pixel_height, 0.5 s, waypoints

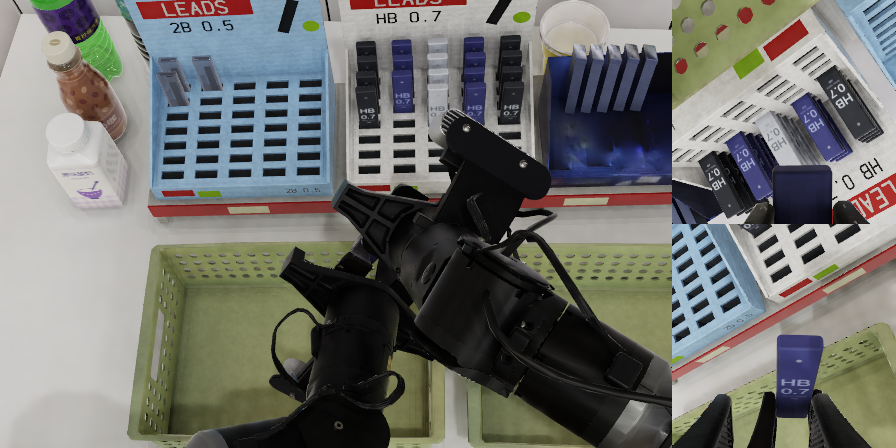R -6 622 315, -18 75 63, 80 48 -35, 25. L -38 703 327, 11 45 88, -80 -48 35, 19. Camera 879, -9 89 45, 99 10 0

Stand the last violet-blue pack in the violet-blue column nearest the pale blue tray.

R412223254499500498499 L373249180500500500488
